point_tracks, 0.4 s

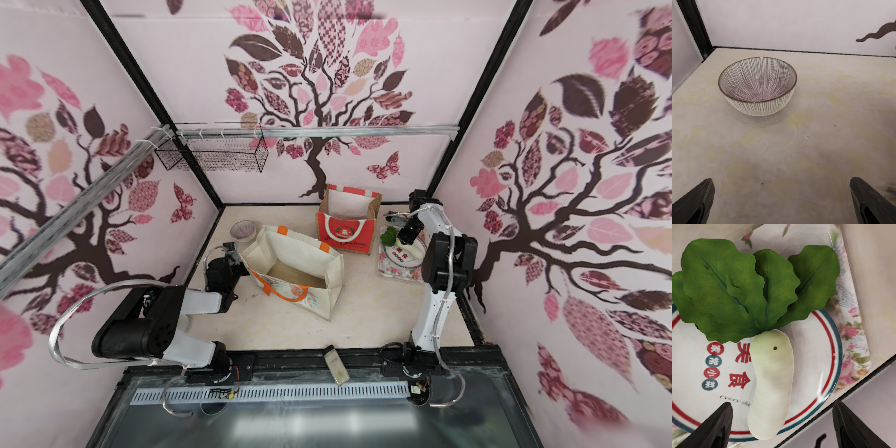R 316 54 869, 9 48 87, 61 -72 33, 74. L -392 136 826, -9 -45 89, 99 -8 6, 96. Camera 799, 0 -64 -77
0: (414.7, 223.3, 0.764)
1: (402.2, 244.3, 0.854)
2: (412.6, 228.6, 0.885)
10: (231.8, 276.1, 0.719)
11: (256.7, 255.2, 0.829)
12: (228.5, 257.7, 0.822)

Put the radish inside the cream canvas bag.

0: (414.6, 224.5, 0.766)
1: (402.4, 246.2, 0.852)
2: (412.5, 230.7, 0.885)
